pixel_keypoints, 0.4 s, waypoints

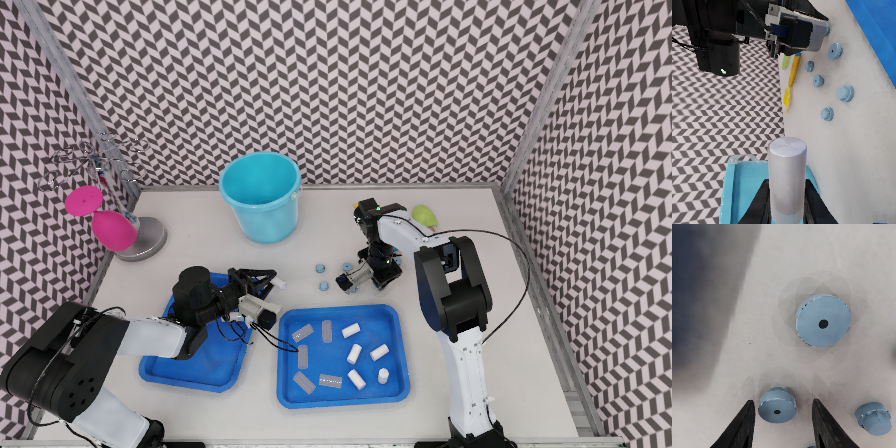R 105 145 995, 2 63 78, -50 -67 55, 41. L -148 123 886, 75 -33 57, -7 82 57, 22. Camera 881, -1 -64 -77

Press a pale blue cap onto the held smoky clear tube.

R545547503550603499534573504 L388615500436588498436572502
